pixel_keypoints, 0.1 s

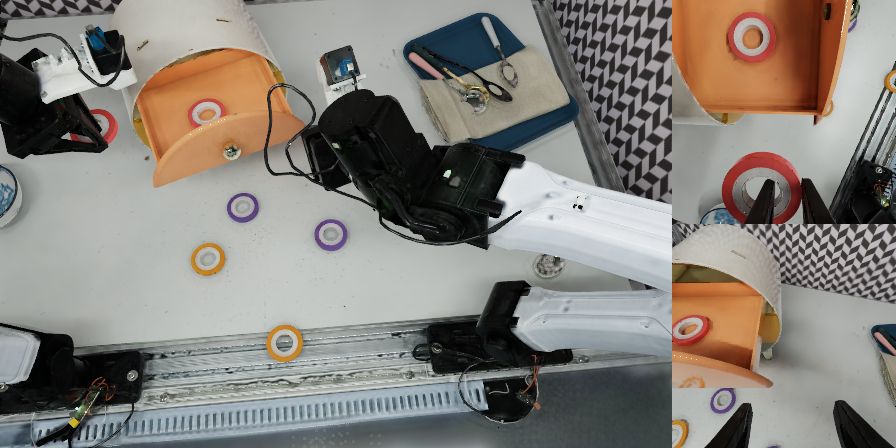R -3 -126 596, -35 -52 78, 91 -38 16, 62. L -282 -101 547, 31 24 92, 44 83 -36, 18. Camera 713, -1 -42 -91

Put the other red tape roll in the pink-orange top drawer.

R536412500470368501524337499 L180246507281356499275324500
